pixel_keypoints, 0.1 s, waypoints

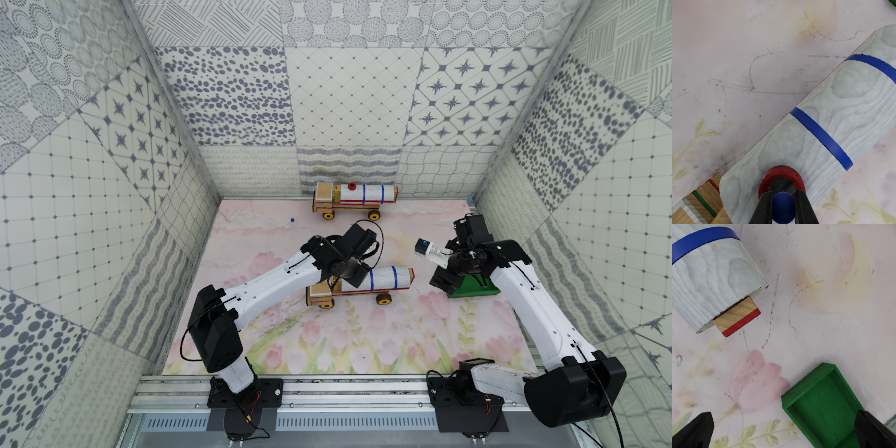R 299 132 791, -17 29 94, 50 -80 33, 87. L 58 134 793, 31 24 92, 78 49 -39, 14. Camera 894, 0 -63 -78

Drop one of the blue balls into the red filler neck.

R627558500595593498610543502 L507563506522571508516567501
